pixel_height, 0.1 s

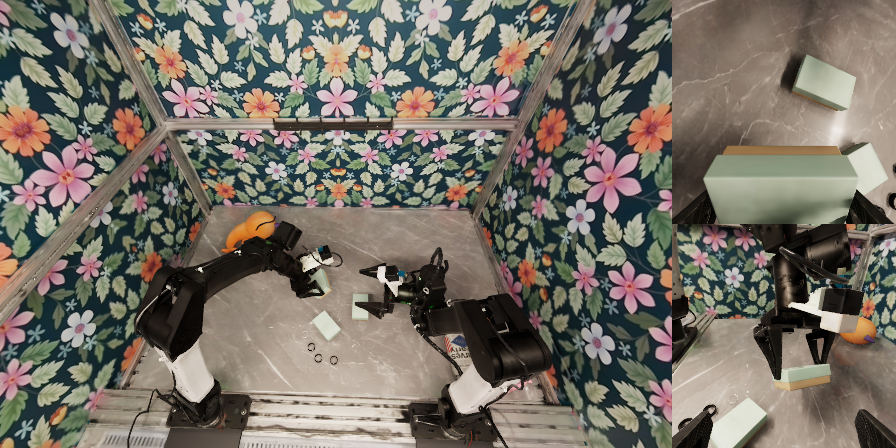R 52 684 377, -98 3 18, 18 -5 98, 92. L -78 747 431, 60 80 3, 27 -16 -95, 81. Camera 853, -2 74 67, 100 3 0

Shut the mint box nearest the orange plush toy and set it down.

R362293156491497499501 L313278099497489526497
